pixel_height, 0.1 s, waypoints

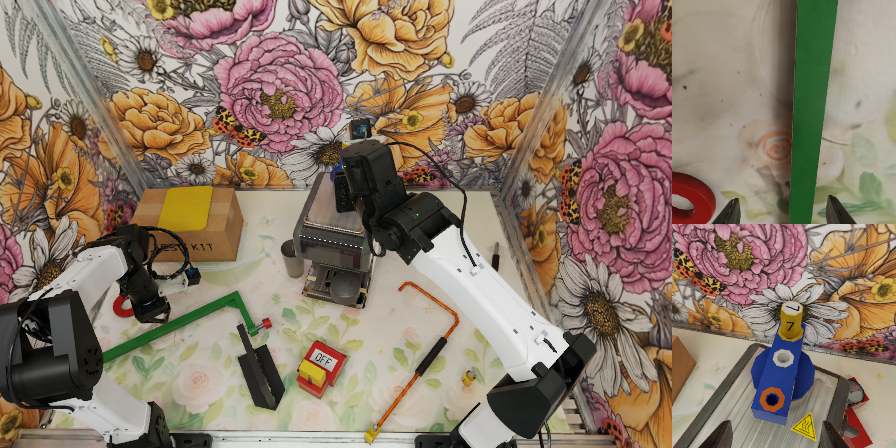R 33 479 512, -15 42 89, 99 0 16, 49. L -419 807 406, -2 100 2, 51 2 -86, 49. Camera 883, 0 77 64, 100 1 0

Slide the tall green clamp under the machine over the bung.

R355175405500500500501 L161319063493501498501
